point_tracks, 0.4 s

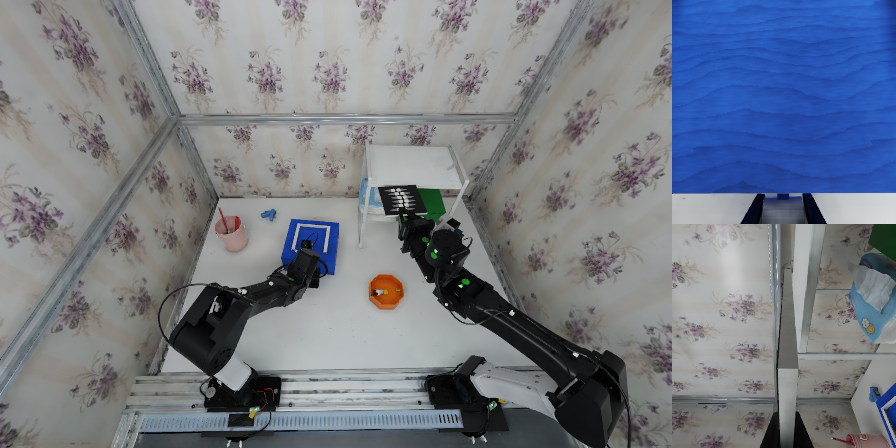R 175 -29 708, -25 -74 63, 0 65 76, 6. L -98 160 938, 5 -6 100, 99 10 -5, 21. Camera 882, 1 -63 -77
0: (424.2, 249.6, 0.633)
1: (404.3, 209.4, 0.698)
2: (402.4, 216.2, 0.718)
10: (301.1, 279.6, 0.818)
11: (313.3, 271.1, 0.937)
12: (301.6, 269.9, 0.939)

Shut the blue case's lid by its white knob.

0: (424.2, 249.6, 0.633)
1: (404.1, 210.2, 0.700)
2: (402.6, 215.4, 0.715)
10: (301.7, 281.2, 0.822)
11: (313.2, 271.7, 0.941)
12: (302.5, 270.7, 0.942)
